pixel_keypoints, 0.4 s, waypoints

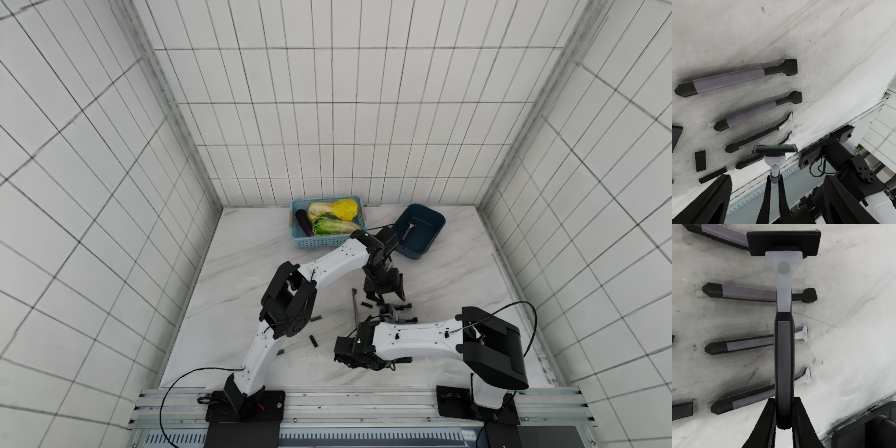R 181 344 793, 48 23 84, 87 -24 -43, 12. L 170 225 836, 49 77 42, 84 -29 -45, 62. Camera 892, -1 -65 -76

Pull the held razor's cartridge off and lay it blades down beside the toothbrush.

R549690500560681497567680503 L543578521573617515545624518
